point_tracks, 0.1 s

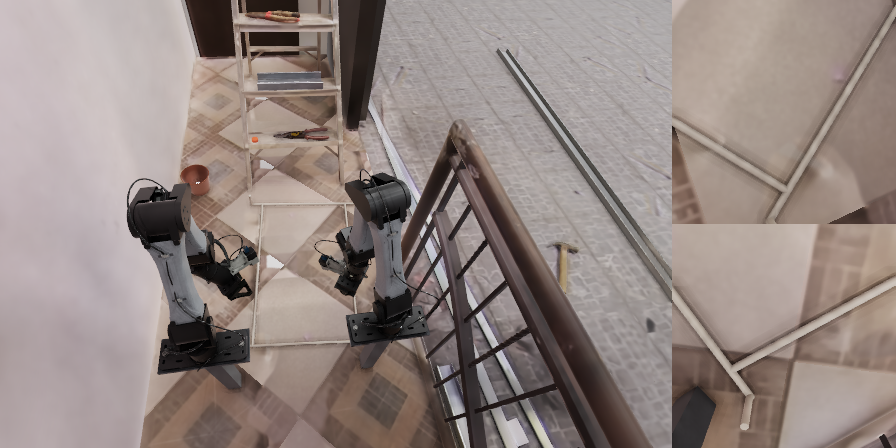R 43 196 1122, -11 52 85, 44 -74 51, 69. L -286 191 1062, 44 44 78, 60 51 -62, 69. Camera 1303, 7 -56 -82
0: (355.0, 268.9, 1.020)
1: (343.3, 295.2, 1.100)
2: (354.8, 272.7, 1.145)
10: (216.0, 273.0, 0.968)
11: (249.9, 294.8, 1.035)
12: (237.6, 277.1, 1.090)

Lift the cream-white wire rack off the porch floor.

0: (352.5, 278.6, 1.035)
1: (343.7, 305.8, 1.111)
2: (352.6, 282.6, 1.159)
10: (222.6, 281.0, 0.990)
11: (255.3, 304.2, 1.047)
12: (246.2, 285.2, 1.107)
